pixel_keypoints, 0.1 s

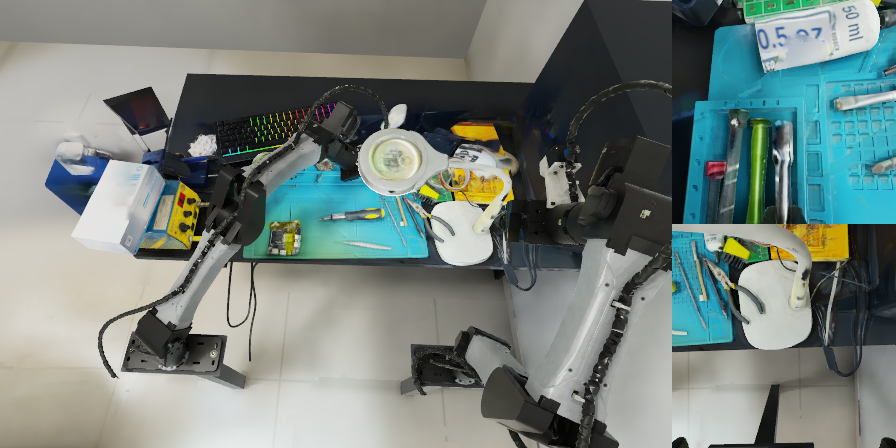R 329 0 627, 2 1 100, 100 6 -2, 93. L 91 -140 1005, 64 26 73, 1 94 -34, 8. Camera 849, 1 -47 -88

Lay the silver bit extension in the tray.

R740499500 L506396500534433499534411504
